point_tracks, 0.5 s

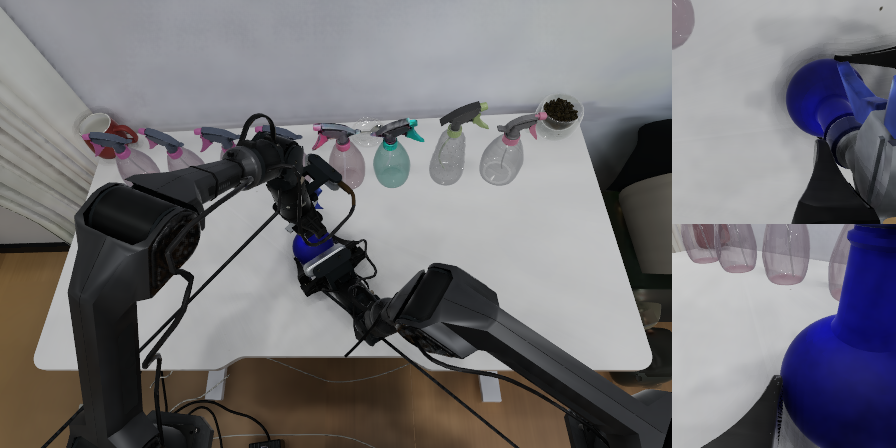R -41 57 908, -51 -53 67, 82 -53 20, 85. L -63 4 823, 11 47 88, 67 62 -41, 33. Camera 850, -10 -46 -88
0: (346.7, 286.6, 0.827)
1: (295.8, 264.5, 0.898)
2: (337.0, 237.4, 0.919)
10: (290.7, 192.5, 0.718)
11: (312.2, 234.7, 0.812)
12: (294.4, 217.3, 0.834)

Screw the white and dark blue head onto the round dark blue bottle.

0: (346.6, 286.3, 0.827)
1: (296.9, 263.0, 0.897)
2: (334.5, 237.8, 0.916)
10: (292.8, 193.1, 0.716)
11: (308.9, 234.8, 0.812)
12: (301.0, 216.6, 0.832)
